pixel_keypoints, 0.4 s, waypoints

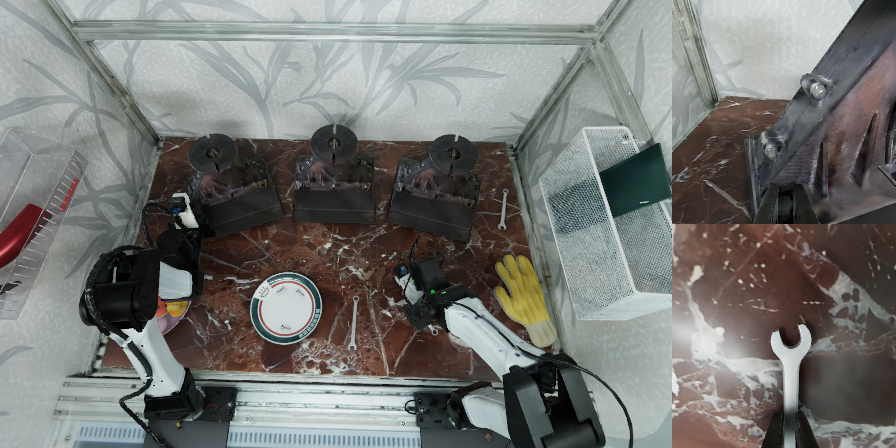R 210 215 906, -1 27 96, 85 -51 15, 8. L -373 -53 957, -9 -83 55, 100 -9 2, 10. Camera 927, -1 -43 -90

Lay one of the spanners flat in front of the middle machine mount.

R590611467574620471580612471 L354529494369470494352472494
